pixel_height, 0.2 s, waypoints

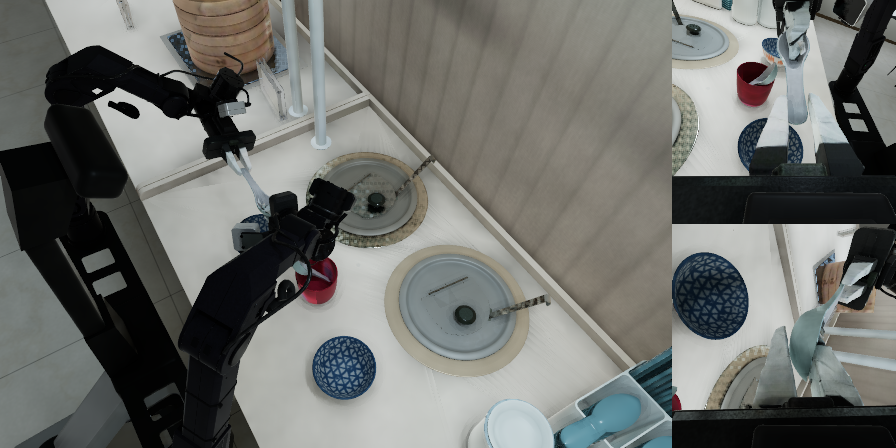R -136 718 536, -56 45 70, -4 -86 52, 12. L -189 701 623, 50 15 -85, -80 -29 -52, 17. Camera 920, 0 82 57, 100 1 0

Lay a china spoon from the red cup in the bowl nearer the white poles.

R268210203501500500529 L245171218500499500483
